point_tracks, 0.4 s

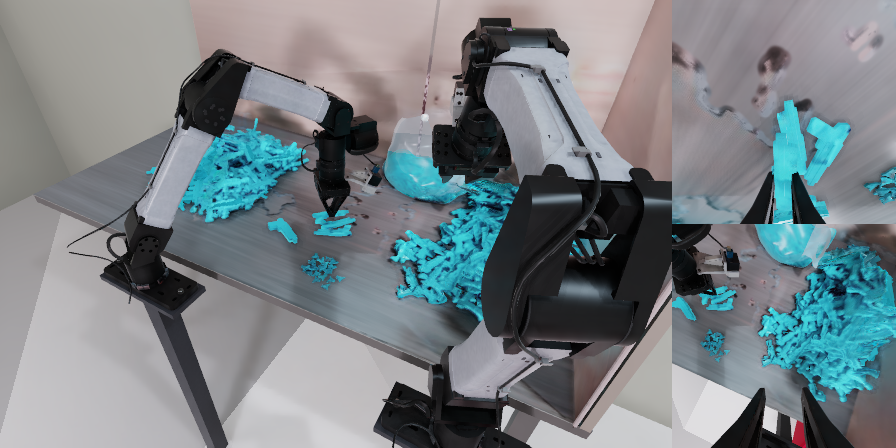R 190 -75 638, 4 39 92, 100 5 -6, 34. L -12 -33 960, -3 80 60, 22 59 -78, 16. Camera 602, 0 -79 -62
0: (478.7, 130.5, 0.528)
1: (439.6, 175.5, 0.640)
2: (474.3, 177.0, 0.637)
10: (332.0, 165.2, 0.888)
11: (332.4, 214.5, 0.947)
12: (329.3, 206.0, 0.974)

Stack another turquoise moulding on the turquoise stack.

0: (478.6, 130.5, 0.528)
1: (439.4, 175.5, 0.640)
2: (474.5, 177.0, 0.636)
10: (320.6, 158.9, 0.867)
11: (320.5, 208.6, 0.929)
12: (322.8, 201.5, 0.952)
